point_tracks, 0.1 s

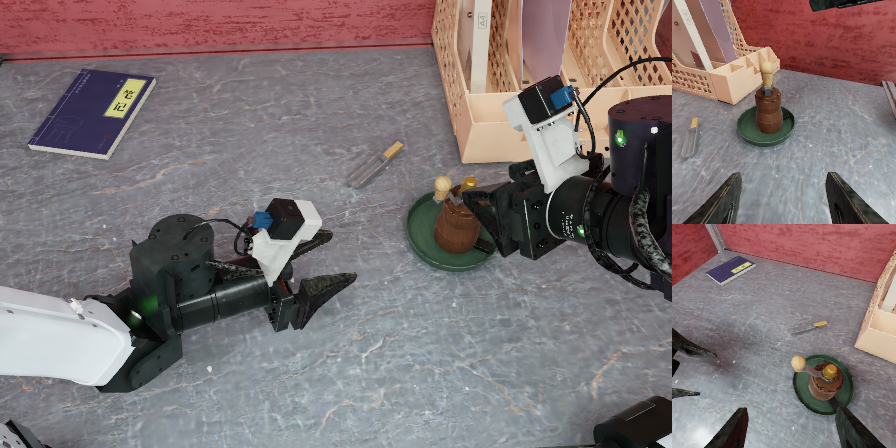R 161 -37 602, -50 -25 83, 83 -42 38, 60. L -2 39 671, 88 -24 40, 43 74 -52, 60. Camera 714, 0 -56 -83
0: (599.6, 215.2, 0.503)
1: (466.8, 203.2, 0.587)
2: (524.1, 172.0, 0.617)
10: (231.7, 288.3, 0.622)
11: (349.7, 286.5, 0.650)
12: (318.9, 231.9, 0.691)

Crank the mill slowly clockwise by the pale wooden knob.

0: (591.4, 214.7, 0.512)
1: (463.3, 201.3, 0.597)
2: (517.1, 171.2, 0.625)
10: (231.8, 288.6, 0.622)
11: (349.8, 286.6, 0.650)
12: (318.8, 231.9, 0.691)
